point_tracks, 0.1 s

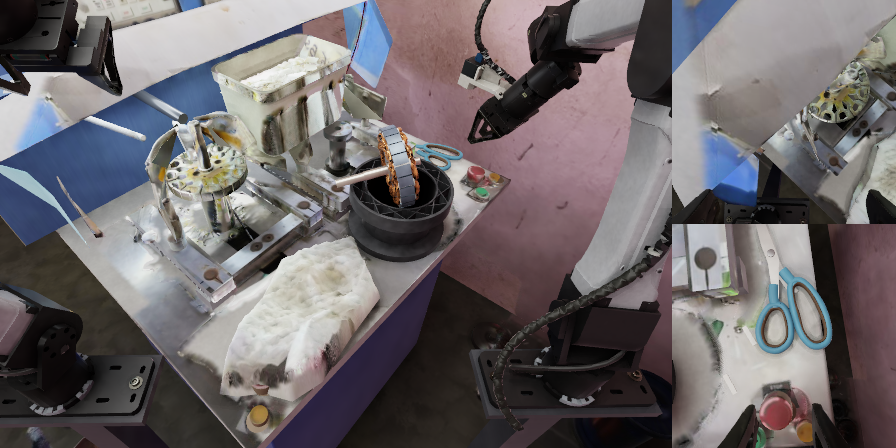R 272 -169 741, -36 36 86, 74 -46 50, 36. L -281 -146 409, -4 30 95, 100 -1 4, 93. Camera 506, 1 -70 -71
0: (529.1, 93.4, 0.638)
1: (471.2, 139.7, 0.727)
2: (487.7, 129.5, 0.755)
10: (-31.7, -16.8, 0.295)
11: (122.5, 84.9, 0.412)
12: (11.3, 84.1, 0.407)

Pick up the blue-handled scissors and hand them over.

0: (513.5, 95.6, 0.671)
1: (457.9, 140.0, 0.755)
2: (470.4, 128.3, 0.786)
